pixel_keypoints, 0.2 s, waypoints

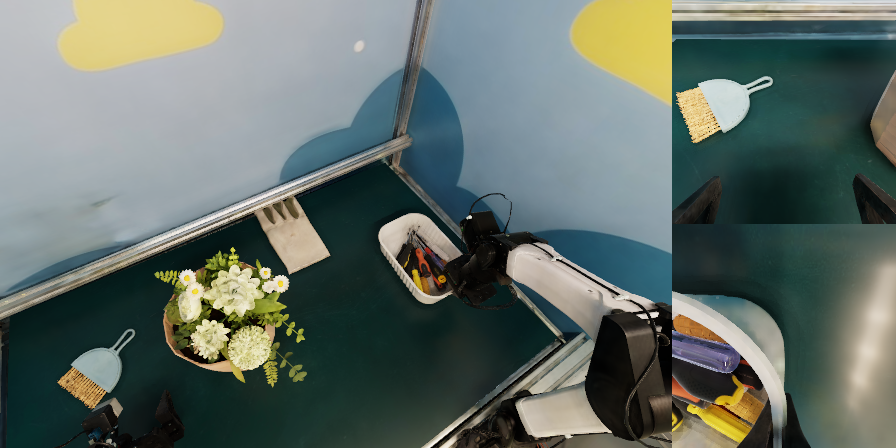R 288 160 755, -7 48 88, 47 79 -39, 6. L -371 354 589, -40 -41 82, 89 -38 24, 92. Camera 762, 1 -58 -82

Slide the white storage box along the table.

R652581483623600483629610487
